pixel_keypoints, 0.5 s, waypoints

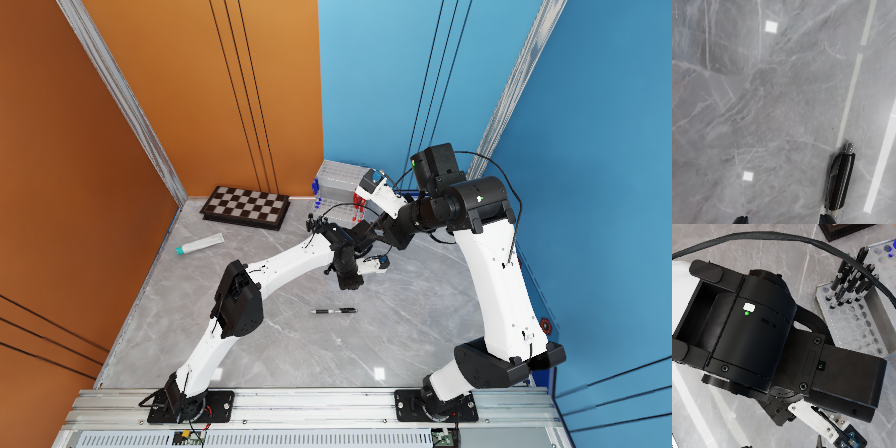R 82 12 619, -57 21 80, 56 -62 56, 27. L 51 174 872, 21 58 79, 17 77 -61, 31. Camera 878, 0 -65 -76

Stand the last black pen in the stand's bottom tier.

R583490500532521497544498503 L510586498506629492505605494
